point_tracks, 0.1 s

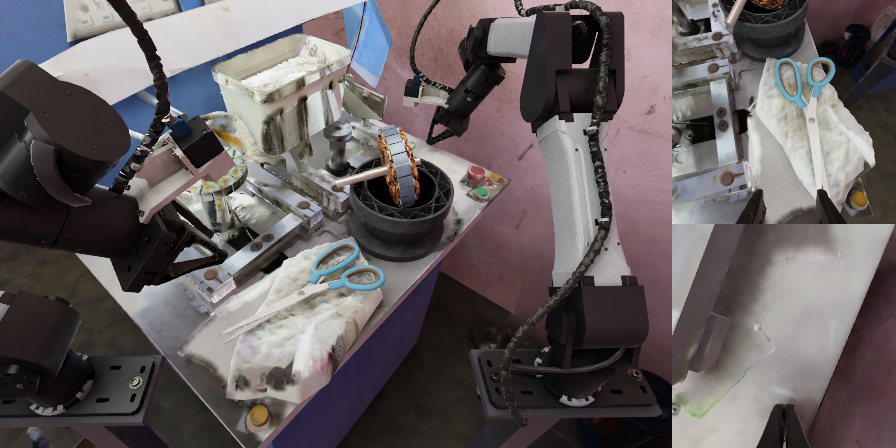R 209 -185 853, -40 54 74, 32 -67 67, 4. L -133 22 410, 56 23 80, 58 58 -57, 33. Camera 506, 1 -70 -71
0: (467.5, 96.1, 0.765)
1: (431.0, 142.2, 0.845)
2: (432.7, 136.3, 0.862)
10: (86.1, 218.3, 0.314)
11: (219.0, 261.7, 0.395)
12: (198.9, 230.5, 0.425)

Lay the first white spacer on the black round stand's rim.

0: (472.4, 85.1, 0.748)
1: (434.5, 132.8, 0.829)
2: (435.9, 128.0, 0.842)
10: (86.1, 218.4, 0.314)
11: (219.1, 262.1, 0.395)
12: (198.6, 230.3, 0.426)
